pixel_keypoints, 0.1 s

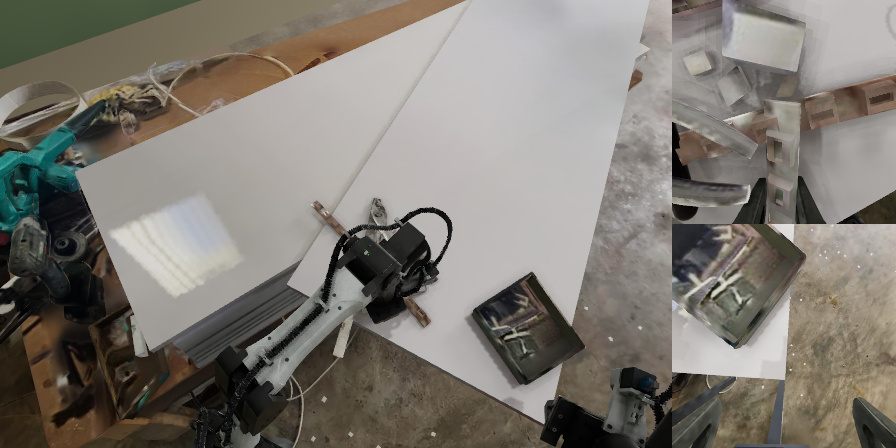R 376 303 575, 19 6 98, 90 38 -20, 94. L 93 157 761, 18 41 89, 37 81 -45, 20. Camera 970, 0 -50 -86

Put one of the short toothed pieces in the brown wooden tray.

R789859500 L539598485547630491541612483
